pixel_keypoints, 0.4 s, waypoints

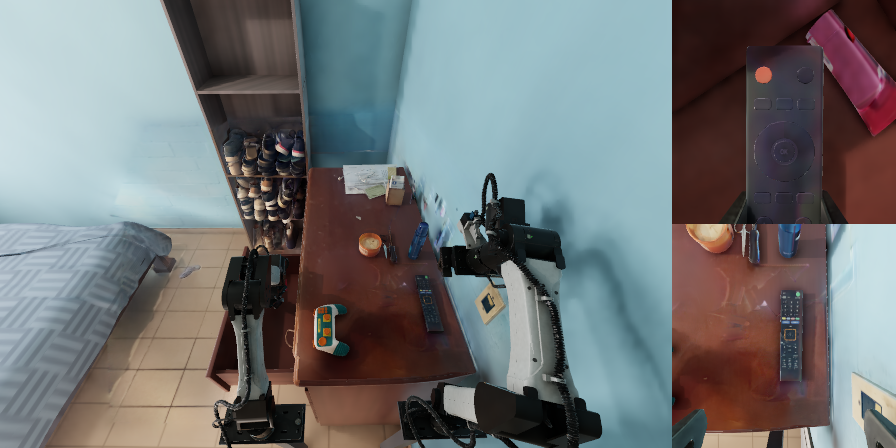R 311 106 642, -1 30 95, 100 2 1, 94. L -267 296 1021, -34 51 79, 53 -59 61, 39. Camera 839, 0 -70 -72

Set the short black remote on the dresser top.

R650550500 L446556411453567423441573443
